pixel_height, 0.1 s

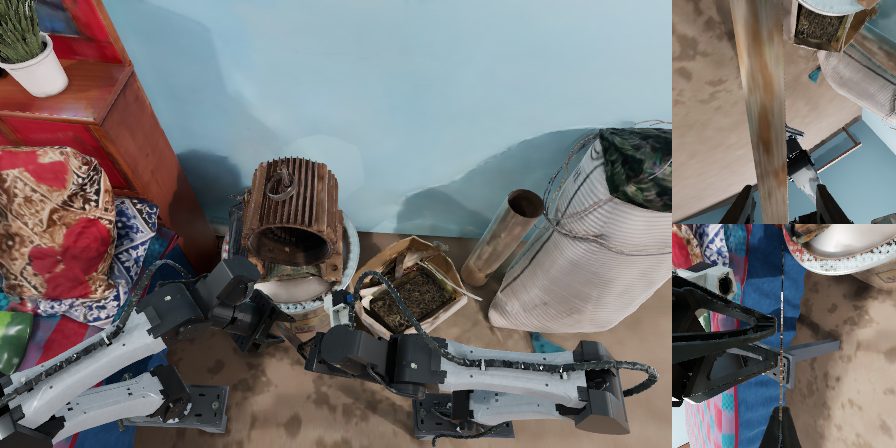R -49 772 200, -71 63 30, 67 74 3, 2. L -88 784 241, 65 76 3, 49 -45 75, 41. Camera 1373, 1 85 52, 100 -1 0

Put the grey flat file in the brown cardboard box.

R303349604500500501498 L282329591499500500501
